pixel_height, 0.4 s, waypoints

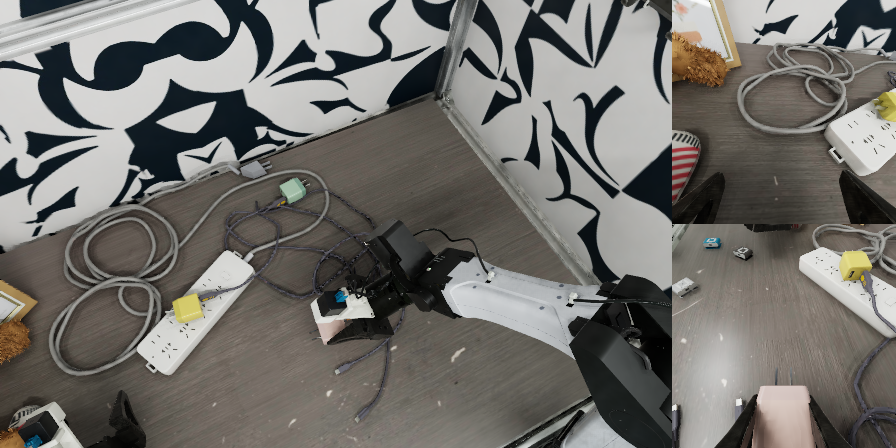R -17 703 183, -76 58 -29, -34 3 94, 37. L -381 712 57, -32 42 85, 91 -10 39, 95. Camera 776, -1 88 47, 100 1 0

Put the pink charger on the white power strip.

R287326098502527505463 L092413064500500500501
